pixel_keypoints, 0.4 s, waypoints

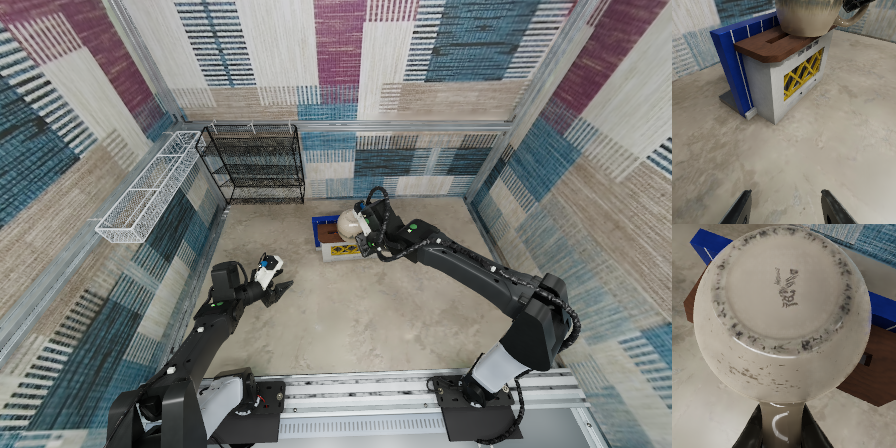R 84 49 731, -29 6 96, 89 -37 29, 19. L -159 167 730, 66 -19 73, 68 57 -47, 51. Camera 799, -1 -63 -77

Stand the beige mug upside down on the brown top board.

R545524501517530496536518507 L414603500455590503444570497
